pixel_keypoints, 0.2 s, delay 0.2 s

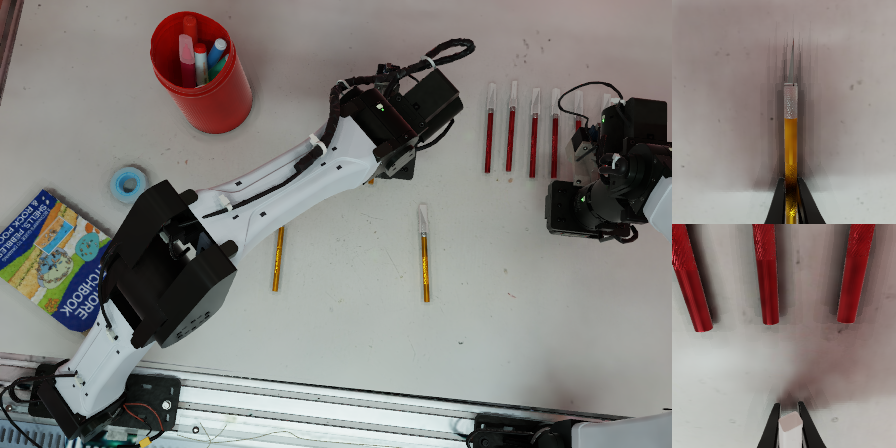R 326 -4 748, -1 18 98, 99 11 -1, 11. L 57 -102 762, 3 -8 100, 99 13 -2, 7. Camera 746, 0 -18 -98

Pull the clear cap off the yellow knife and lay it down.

R763476503705503502736508501 L543386497551394498523390497
